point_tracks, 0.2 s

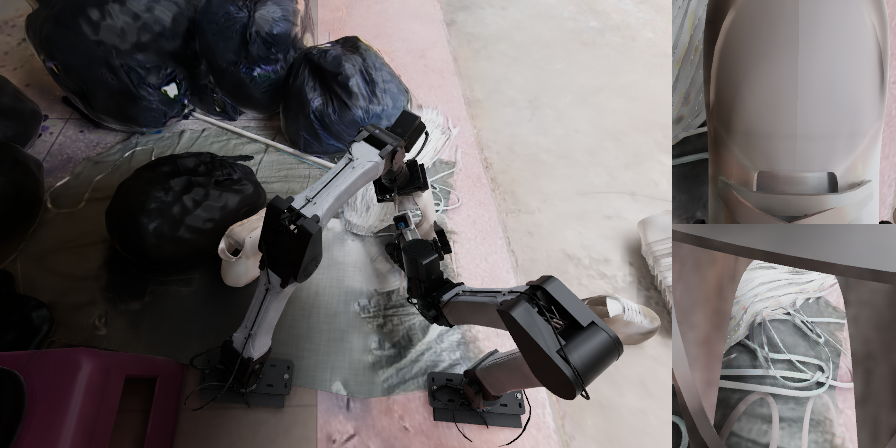R 200 18 862, 13 -62 77, 88 -29 -38, 94. L 172 -75 850, 42 31 85, 90 -24 -35, 75. Camera 844, 1 -53 -85
0: (419.3, 265.9, 0.770)
1: (395.0, 237.6, 0.884)
2: (439.6, 224.6, 0.841)
10: (393.0, 171.6, 0.748)
11: (425.9, 187.7, 0.833)
12: (388.1, 198.3, 0.867)

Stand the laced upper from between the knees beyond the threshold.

0: (419.0, 261.0, 0.762)
1: (394.1, 230.3, 0.872)
2: (440.1, 218.4, 0.829)
10: (393.0, 171.6, 0.748)
11: (420.9, 189.2, 0.838)
12: (392.7, 197.1, 0.863)
